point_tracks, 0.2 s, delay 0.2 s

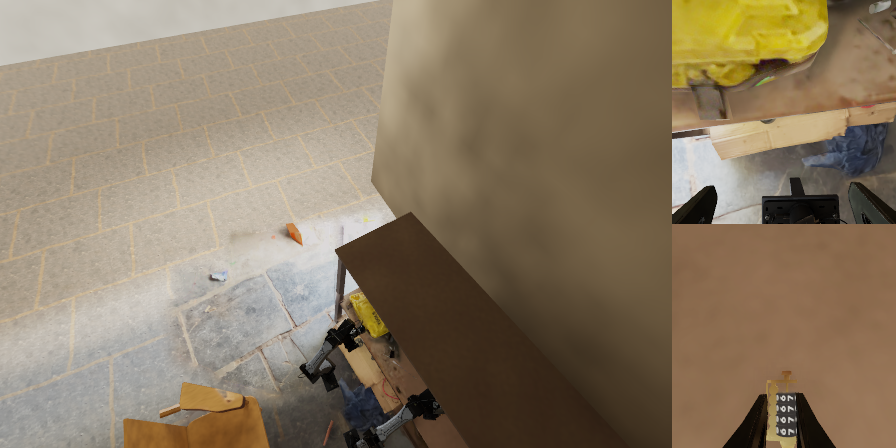R 518 954 1614, 67 55 49, -20 77 -60, 21. L 99 655 1820, 46 36 81, 39 73 -55, 92. Camera 2218, 0 -60 -80
0: (425.6, 405.7, 1.555)
1: (438.2, 407.7, 1.626)
2: (438.2, 416.7, 1.602)
10: (344.2, 337.0, 1.723)
11: (357.6, 347.9, 1.789)
12: (349.2, 329.5, 1.851)

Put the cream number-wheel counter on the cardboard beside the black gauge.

0: (423.2, 405.7, 1.554)
1: (436.0, 408.0, 1.624)
2: (436.2, 414.8, 1.605)
